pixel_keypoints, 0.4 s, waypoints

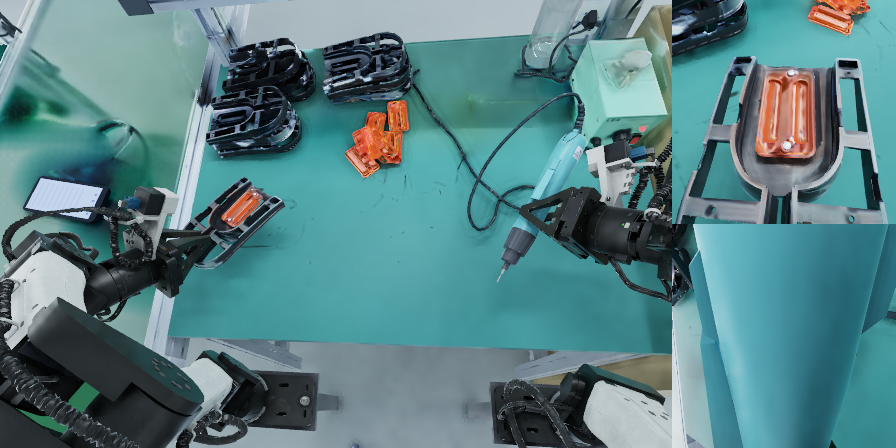R 276 -11 600, -51 -18 84, 75 39 54, 32. L -209 24 660, 59 -37 71, 80 40 -45, 18. Camera 702, -14 -38 -91

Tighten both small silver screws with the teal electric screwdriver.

R798508453698476477706486449 L249600466324524478313517461
